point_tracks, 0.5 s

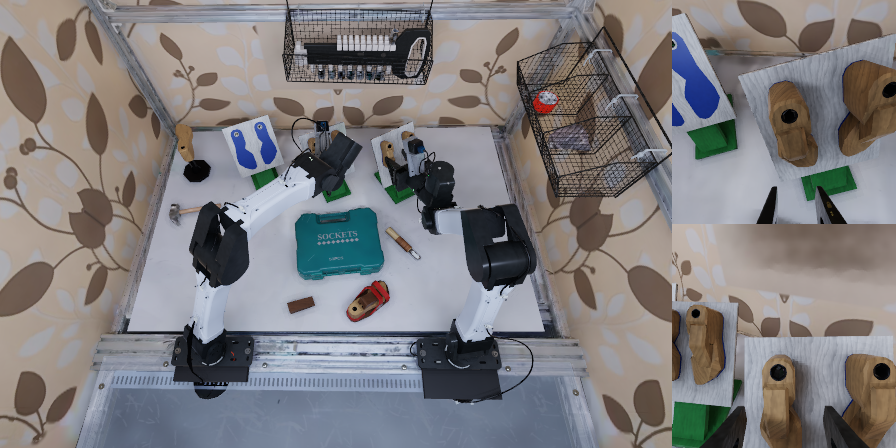R 167 -186 970, -47 -71 53, 88 -43 20, 52. L -44 -170 947, -18 -36 91, 98 -10 15, 24. Camera 947, -2 -47 -88
0: (422.0, 184.9, 0.906)
1: (385.2, 162.1, 0.963)
2: (407.0, 152.0, 0.977)
10: (326.5, 171.4, 0.837)
11: (327.8, 160.7, 0.950)
12: (311.7, 161.9, 0.944)

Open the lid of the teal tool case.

0: (424.0, 187.1, 0.900)
1: (386.3, 164.1, 0.955)
2: (408.5, 153.5, 0.970)
10: (314.4, 178.4, 0.817)
11: (330.5, 172.0, 0.929)
12: (315.0, 166.7, 0.930)
